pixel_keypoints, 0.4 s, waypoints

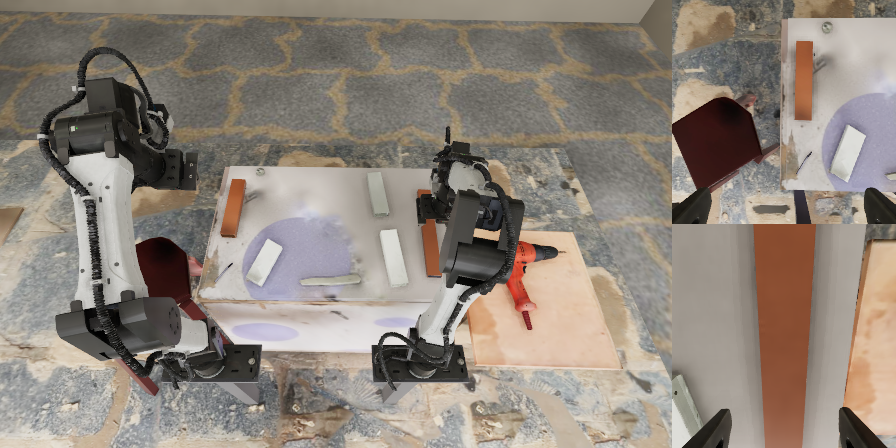R 254 -4 951, -1 44 90, 100 3 0, 67. L -318 -89 706, -3 8 100, 100 1 3, 94. Camera 1007, 2 -55 -84

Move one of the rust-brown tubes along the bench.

R606475529579506527609507526 L305408500
